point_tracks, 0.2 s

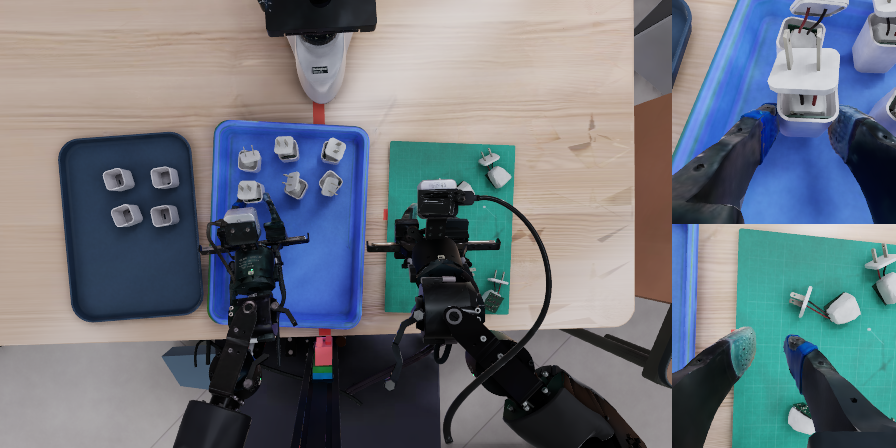R 127 -19 612, 5 -55 83, 100 -2 -7, 22. L -131 -40 682, -11 -86 49, 99 -12 0, 31. Camera 724, 2 3 -100
0: (436.2, 263.8, 0.512)
1: (409.1, 211.5, 0.614)
2: (438.5, 210.9, 0.611)
10: (255.3, 266.9, 0.623)
11: (270.1, 197.0, 0.683)
12: (238.6, 200.8, 0.682)

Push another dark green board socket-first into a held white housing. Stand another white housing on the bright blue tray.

0: (434.4, 247.4, 0.528)
1: (418.9, 202.7, 0.634)
2: (446.1, 207.6, 0.630)
10: (255.7, 264.3, 0.632)
11: (261.3, 196.7, 0.692)
12: (249.1, 198.1, 0.692)
